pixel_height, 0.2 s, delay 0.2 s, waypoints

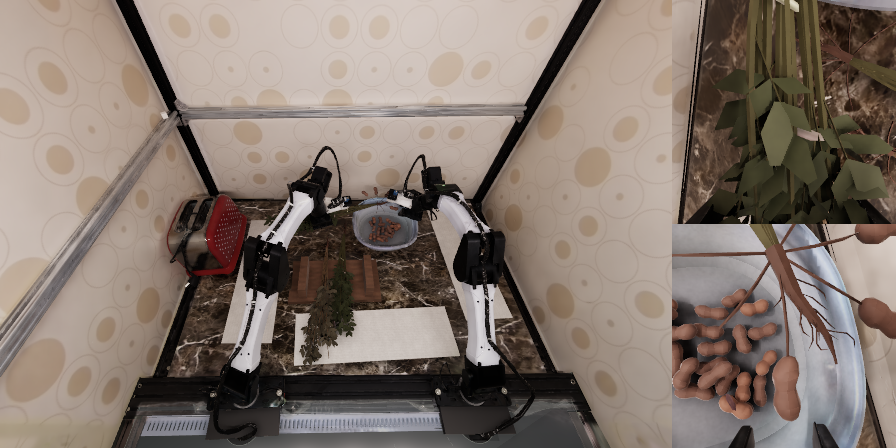R 254 780 718, -40 79 46, 27 -37 89, 34. L -51 756 664, 10 90 42, 27 38 -89, 71. Camera 896, 0 77 64, 100 0 0

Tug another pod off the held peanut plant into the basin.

R392212090500494503501 L321219126497498502460
